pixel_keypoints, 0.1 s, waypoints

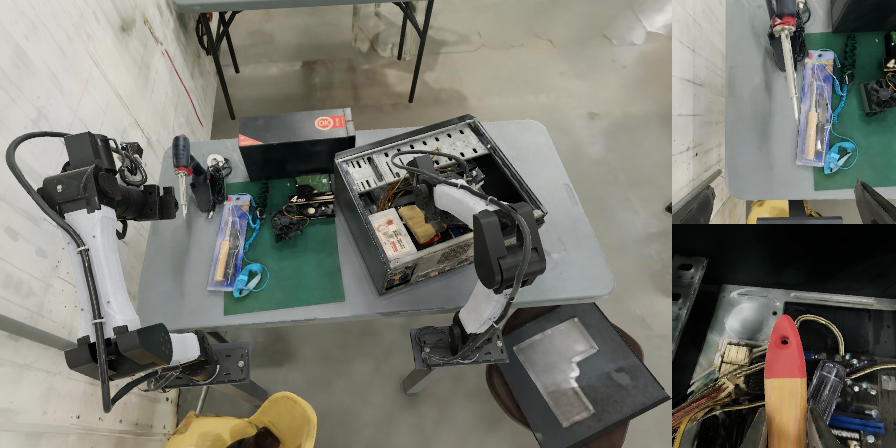R 322 -53 1050, 60 3 80, 48 79 -39, 24. L -381 -34 800, -2 4 100, 100 -6 2, 92. Camera 979, -1 -50 -87

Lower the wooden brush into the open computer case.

R600474514616476507620484516 L286467500344473500290478500
